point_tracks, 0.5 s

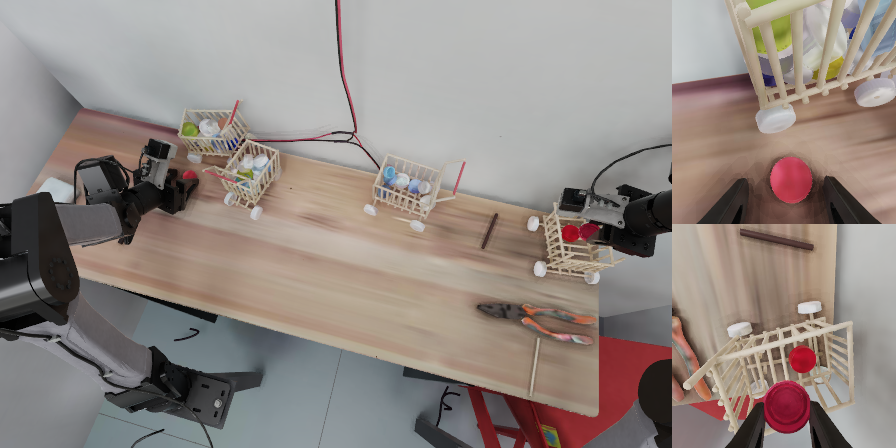R 459 12 652, -6 22 97, 33 -92 23, 33. L -343 -103 828, 35 -46 81, 90 40 -16, 55. Camera 751, 0 -36 -93
0: (656.9, 214.2, 0.536)
1: (593.0, 245.1, 0.646)
2: (598.1, 217.3, 0.658)
10: (141.5, 199.7, 0.730)
11: (197.4, 184.5, 0.822)
12: (169.6, 171.6, 0.834)

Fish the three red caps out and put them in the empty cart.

0: (640.4, 218.9, 0.567)
1: (584.0, 238.9, 0.682)
2: (585.9, 228.9, 0.686)
10: (145.5, 199.3, 0.734)
11: (200.3, 184.1, 0.826)
12: (173.7, 171.8, 0.838)
